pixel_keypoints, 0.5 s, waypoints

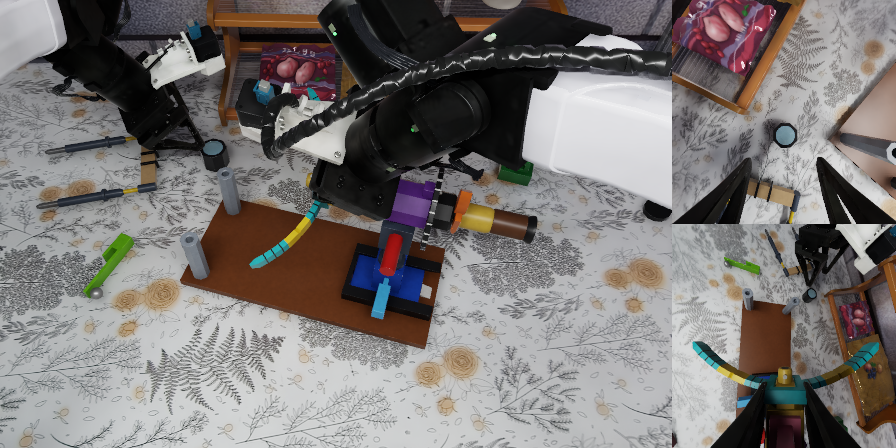R -8 -47 526, -43 16 89, 26 -92 30, 38. L -201 -132 720, 44 32 84, 45 73 -52, 70. Camera 590, 1 -59 -81

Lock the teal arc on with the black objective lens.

R556373500489443511495415489 L286290519363394517344335514
